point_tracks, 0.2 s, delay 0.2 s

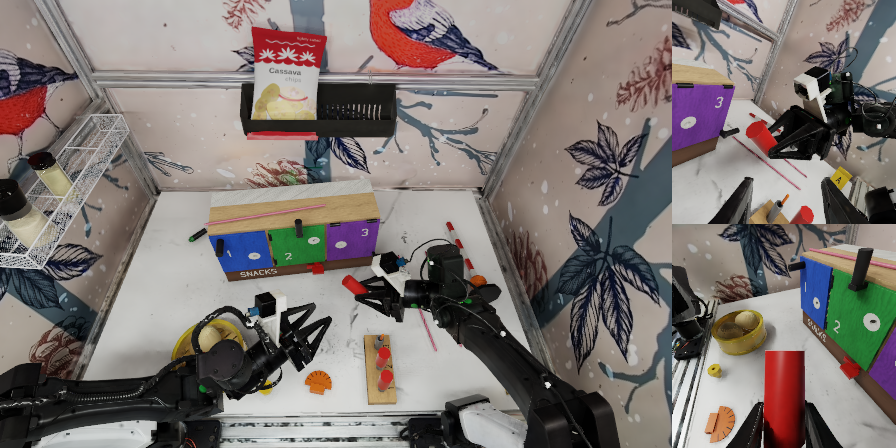R 57 147 750, -94 2 35, 24 -68 69, 27. L -35 174 658, 76 -52 39, 59 31 -75, 46. Camera 883, 2 -63 -77
0: (419.2, 294.7, 0.709)
1: (360.5, 301.0, 0.734)
2: (364.6, 283.5, 0.767)
10: (264.5, 358.2, 0.611)
11: (327.8, 324.9, 0.633)
12: (308.4, 307.3, 0.683)

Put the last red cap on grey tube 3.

0: (415.1, 294.7, 0.667)
1: (352.6, 290.7, 0.683)
2: (354.3, 282.1, 0.695)
10: (260.7, 344.1, 0.615)
11: (324.5, 313.8, 0.617)
12: (308.1, 293.4, 0.670)
